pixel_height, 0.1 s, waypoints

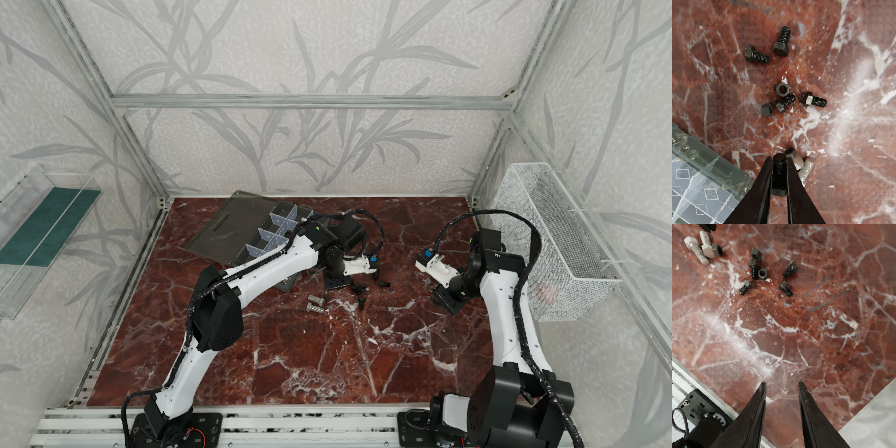R 247 734 377, -27 93 27, 72 1 70, 31. L 12 795 457, 20 97 17, 17 14 -98, 13. Camera 888, 0 77 64, 100 0 0

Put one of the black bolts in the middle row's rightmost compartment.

R438297154500500500499 L337260133506495487487
